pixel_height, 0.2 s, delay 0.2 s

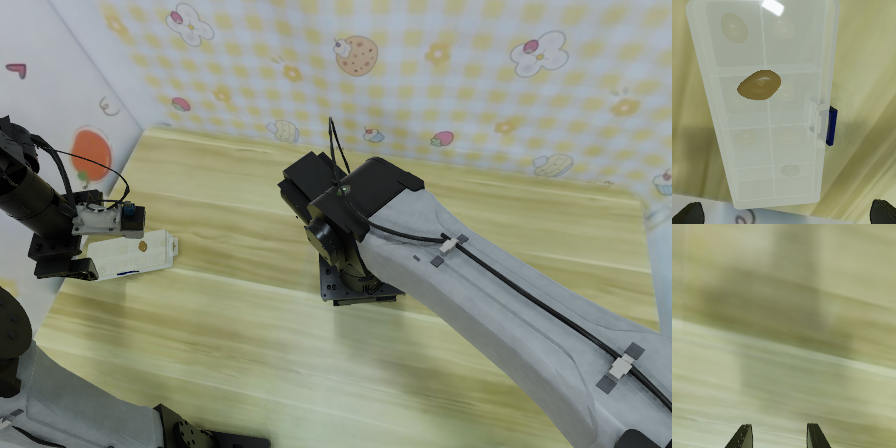R 8 514 137, 1 100 -1, 100 -1 6, 30. L -424 546 218, -4 99 -10, 17 -9 -98, 91. Camera 615, -5 91 42, 100 6 0

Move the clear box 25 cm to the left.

R363290102500500500501 L082241092507499504501
